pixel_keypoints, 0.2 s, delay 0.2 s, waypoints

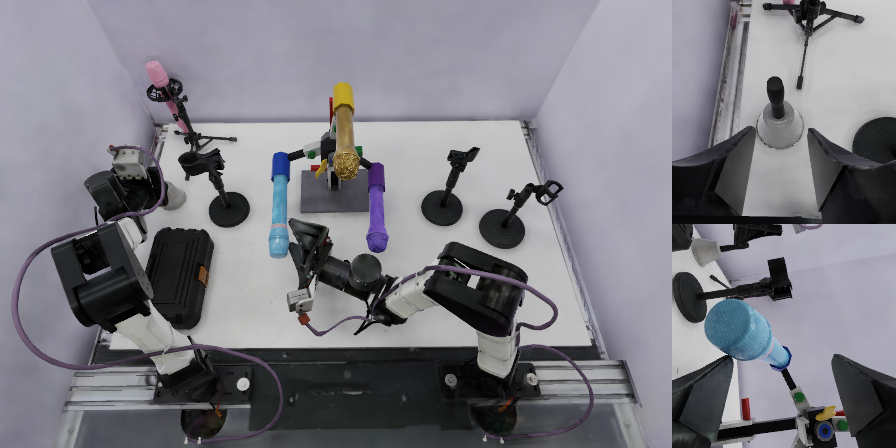R -92 29 865, -91 -38 13, 11 -55 -83, 88. L -454 -97 1022, -2 -62 79, 100 -4 -1, 50. Camera 948, -1 -51 -86

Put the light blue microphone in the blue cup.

R508554512457539508458501515 L300483497330439497305440496
